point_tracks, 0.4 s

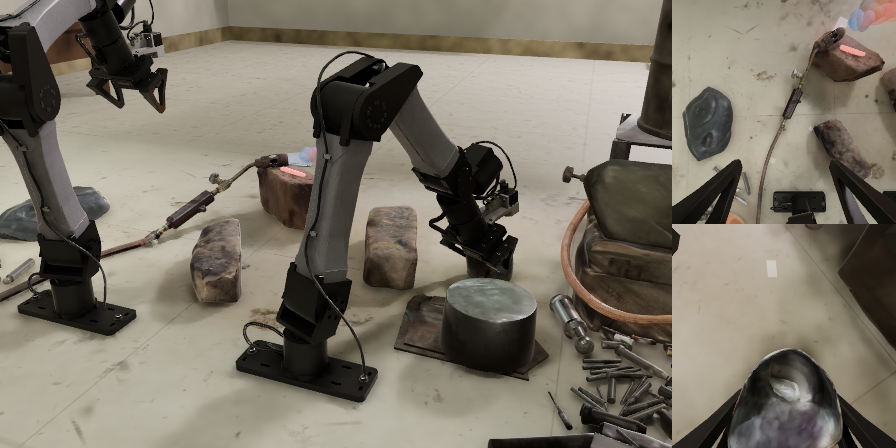R 280 67 1157, 46 62 64, 61 30 -73, 82. L -372 -229 1183, 17 65 74, 92 16 -35, 92. Camera 549, 0 -92 -39
0: (466.4, 220.1, 1.080)
1: (466.1, 251.0, 1.194)
2: (509.8, 270.1, 1.120)
10: (111.9, 49.2, 1.094)
11: (164.0, 106.2, 1.163)
12: (116.1, 100.6, 1.203)

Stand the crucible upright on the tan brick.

0: (458.0, 165.2, 1.042)
1: (451.4, 201.5, 1.158)
2: (500.0, 212.9, 1.100)
